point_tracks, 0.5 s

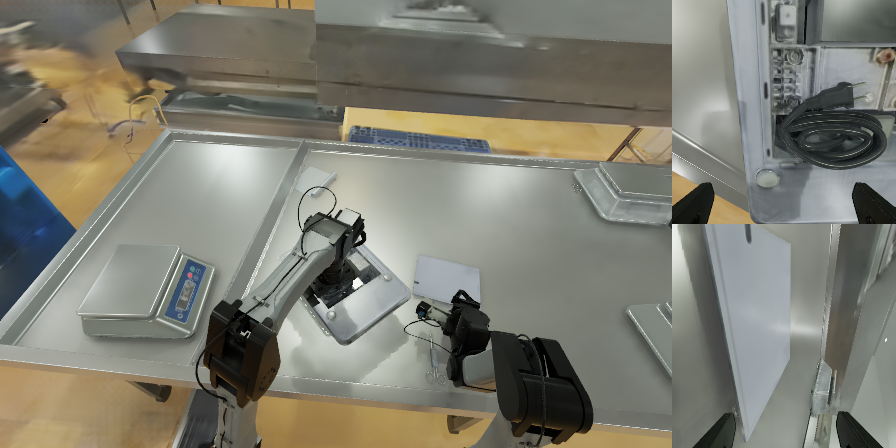R 345 222 871, 27 -41 87, 13 -88 -46, 67. L -19 163 759, -5 60 80, 80 -46 39, 92. Camera 851, 2 -67 -74
0: (461.9, 333.2, 0.767)
1: (453.6, 314.0, 0.891)
2: (463.1, 290.4, 0.851)
10: (329.8, 266.6, 0.663)
11: (346.2, 278.4, 0.781)
12: (309.1, 303.0, 0.737)

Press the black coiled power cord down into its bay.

0: (458.3, 333.6, 0.786)
1: (450.9, 314.4, 0.910)
2: (460.0, 291.8, 0.870)
10: (331.4, 269.8, 0.676)
11: (345.8, 282.4, 0.794)
12: (309.3, 305.9, 0.747)
